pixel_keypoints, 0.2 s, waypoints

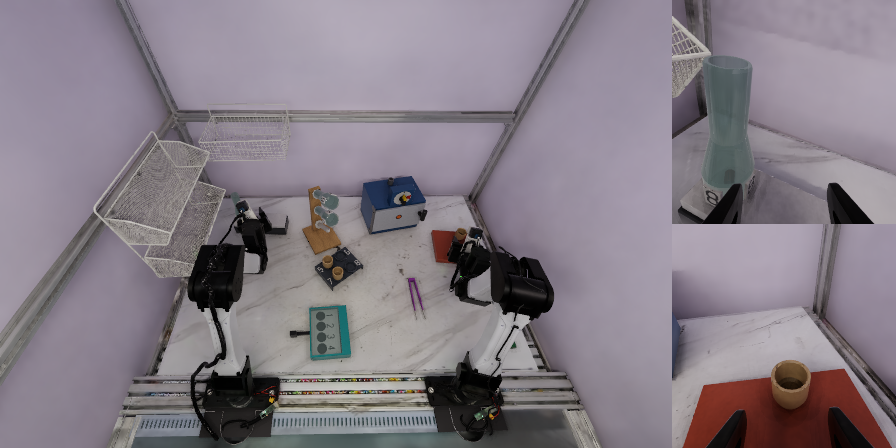R 457 60 998, 22 -61 77, 98 16 -15, 54. L -301 -40 1005, -29 -66 69, 94 -35 6, 52. Camera 882, 1 -63 -78

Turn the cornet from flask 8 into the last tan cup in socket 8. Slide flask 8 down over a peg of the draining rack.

R632556494616515491640522490 L419518493416479484400488470
